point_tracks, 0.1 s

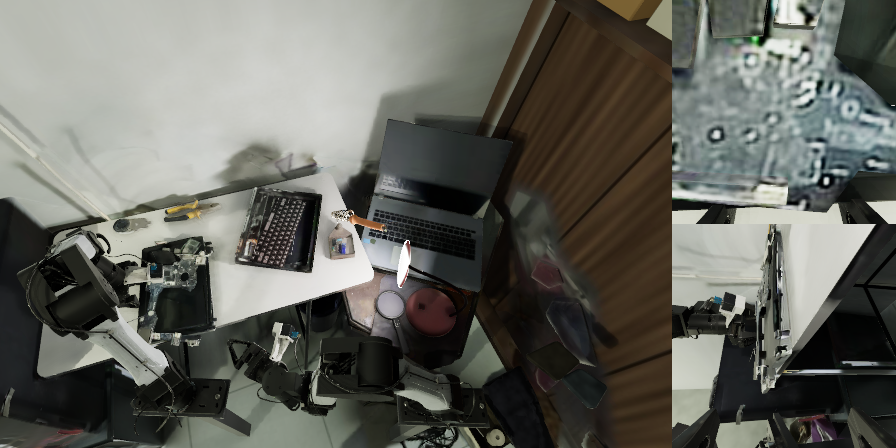R -236 308 895, -78 -40 48, 22 55 81, 88. L -548 191 993, 13 55 83, 24 79 -56, 68. Camera 948, 1 -57 -82
0: (274.5, 377.5, 0.837)
1: (230.5, 342.3, 0.851)
2: (249.5, 354.0, 0.938)
10: (108.5, 274.8, 0.894)
11: (135.5, 308.5, 0.968)
12: (137.8, 279.6, 1.018)

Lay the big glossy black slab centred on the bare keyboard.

0: (274.5, 377.8, 0.837)
1: (230.5, 342.5, 0.851)
2: (249.5, 354.4, 0.939)
10: (109.1, 274.7, 0.893)
11: (135.9, 308.5, 0.968)
12: (138.2, 279.5, 1.017)
